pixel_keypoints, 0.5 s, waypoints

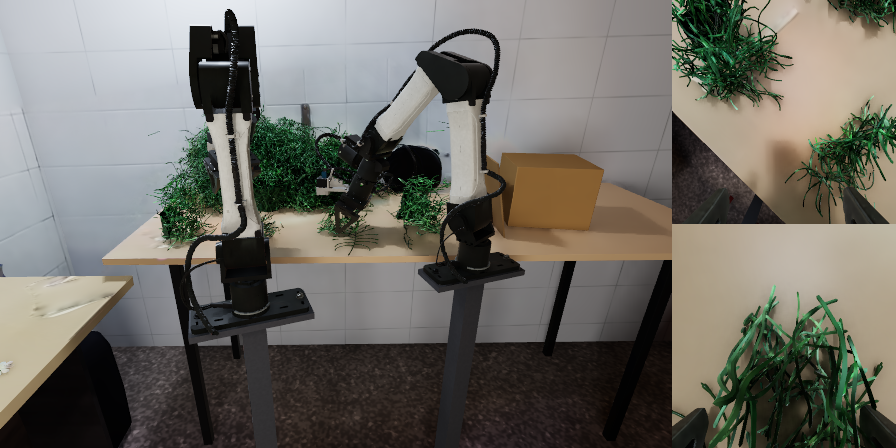R 22 -5 1030, -39 81 44, 28 -35 89, 92. L -262 -93 935, -34 72 61, 72 -22 66, 70. Camera 471, -1 -93 -38

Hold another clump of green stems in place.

R527440501503506512512488494 L440404464455462460426465506
